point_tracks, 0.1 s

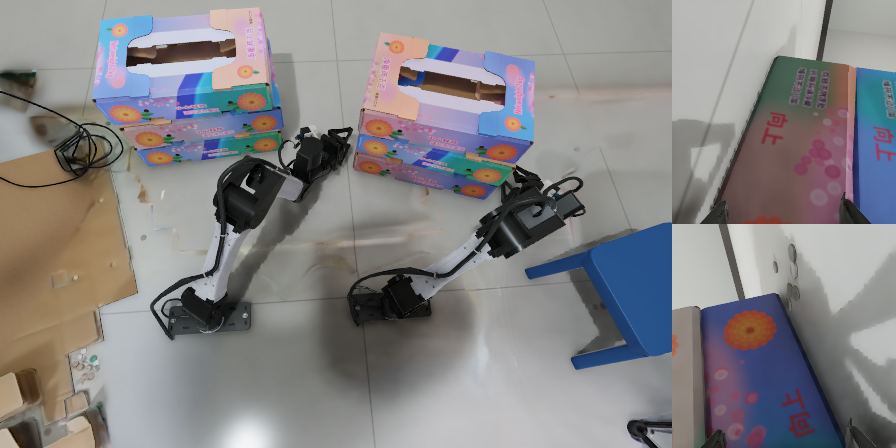R 500 -141 1092, -23 -78 58, -11 62 78, 58. L 34 -250 1108, 63 -61 47, 9 -54 -83, 56. Camera 987, 4 -37 -93
0: (531.4, 206.3, 1.022)
1: (515.9, 165.1, 1.062)
2: (503.3, 184.4, 1.122)
10: (320.9, 160.6, 1.052)
11: (349.2, 128.9, 1.076)
12: (346.1, 147.9, 1.140)

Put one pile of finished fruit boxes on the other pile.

0: (532.6, 203.3, 1.020)
1: (515.9, 161.6, 1.053)
2: (503.5, 180.1, 1.116)
10: (320.7, 157.6, 1.052)
11: (349.5, 125.9, 1.075)
12: (346.7, 144.8, 1.138)
